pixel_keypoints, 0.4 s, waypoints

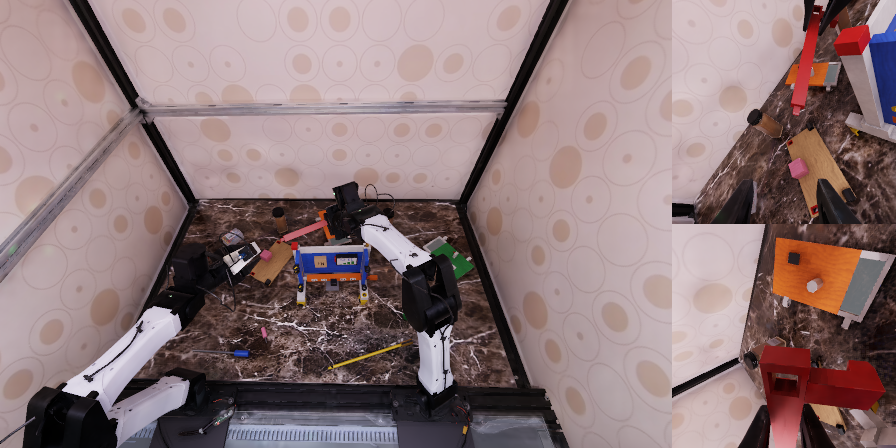R -21 -8 923, -41 1 91, 33 93 14, 20. L -244 84 812, 48 -36 80, 55 83 5, 47. Camera 885, -1 -64 -77

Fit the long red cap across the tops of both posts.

R501485464480467454483476459 L395556515430533518416501491
